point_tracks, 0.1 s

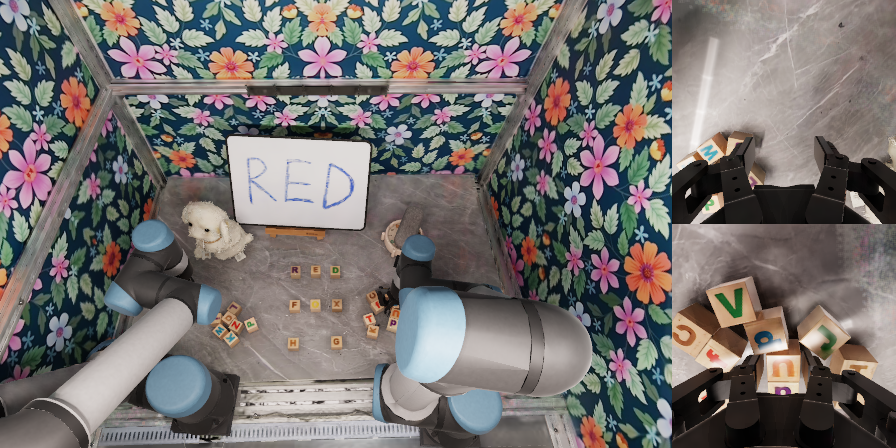R 172 256 1132, -8 70 71, 95 28 -16, 36. L -395 180 1073, -2 55 84, -34 -79 51, 53. Camera 1115, 2 -55 -84
0: (404.6, 288.8, 1.046)
1: (386.5, 310.0, 1.136)
2: (405.4, 316.2, 1.127)
10: (176.9, 270.3, 0.973)
11: (189.1, 278.4, 1.092)
12: (193.1, 302.0, 1.054)

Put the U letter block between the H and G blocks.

0: (405.0, 288.5, 1.047)
1: (392.9, 311.7, 1.134)
2: (399.7, 313.9, 1.131)
10: (177.0, 270.3, 0.973)
11: (189.1, 278.3, 1.092)
12: (193.1, 302.0, 1.054)
